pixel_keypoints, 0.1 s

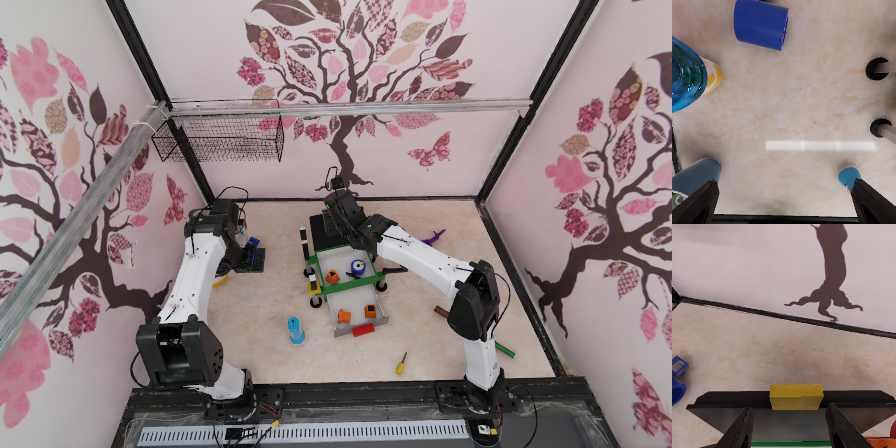R 2 -34 849, -22 -29 93, 96 -21 16, 55. L -262 125 802, -1 48 88, 100 -2 2, 94. Camera 888, -1 -64 -77

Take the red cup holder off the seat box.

R527496450500487459528479462 L394541500428565500387567500
